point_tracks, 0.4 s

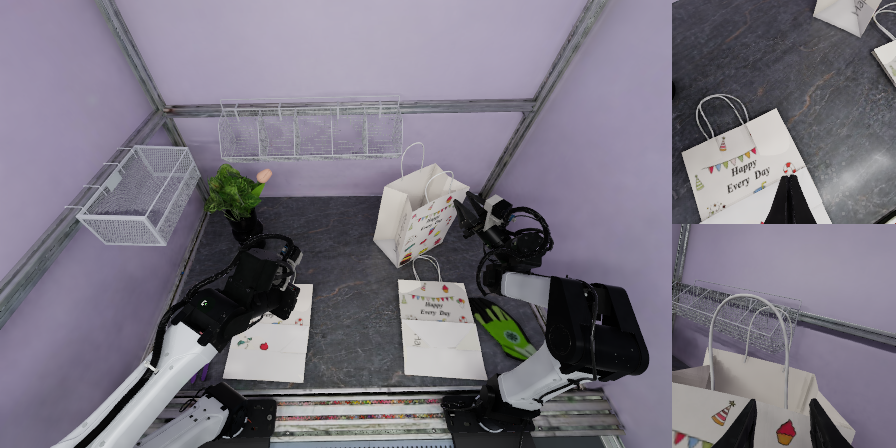R 335 -65 700, -52 -81 28, 85 -52 8, 37. L -108 155 639, 31 6 95, 88 37 -31, 0. Camera 793, 0 -64 -77
0: (494.3, 236.7, 0.666)
1: (454.3, 204.8, 0.698)
2: (471.9, 193.8, 0.702)
10: (262.3, 298.8, 0.525)
11: (294.4, 290.5, 0.635)
12: (287.6, 286.8, 0.642)

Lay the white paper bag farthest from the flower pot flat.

0: (484.8, 227.5, 0.682)
1: (446.3, 196.6, 0.717)
2: (464.0, 186.2, 0.722)
